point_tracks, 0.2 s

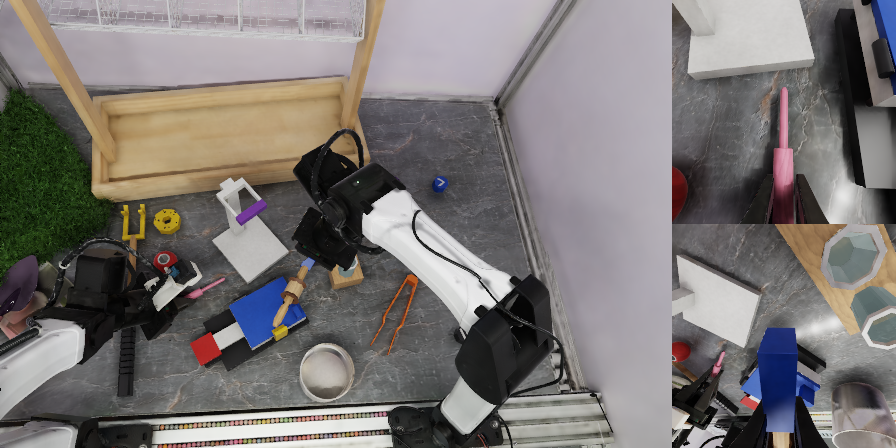R -43 59 780, -37 43 82, 85 52 12, 17. L -282 140 838, 50 -1 87, 55 78 -31, 13. Camera 865, 11 -43 -90
0: (336.9, 228.6, 0.681)
1: (302.0, 252.1, 0.777)
2: (320.3, 262.9, 0.782)
10: (128.0, 309.4, 0.733)
11: (189.5, 305.7, 0.833)
12: (181.9, 291.3, 0.843)

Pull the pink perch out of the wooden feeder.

0: (337.0, 228.6, 0.681)
1: (306.3, 254.6, 0.778)
2: (316.1, 260.4, 0.781)
10: (127.9, 310.9, 0.738)
11: (188.4, 302.4, 0.838)
12: (183.6, 293.5, 0.844)
